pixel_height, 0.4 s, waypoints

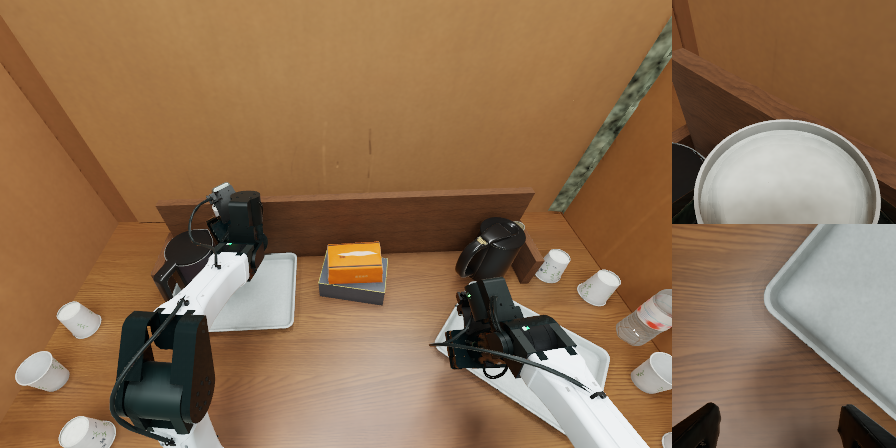R 253 667 268, 0 95 32, 100 -1 3, 54. L -279 557 569, -55 30 78, 80 -9 60, 60. Camera 820, -1 73 69, 100 2 0

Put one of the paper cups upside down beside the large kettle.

R465351152500500500499 L241247132498471517489
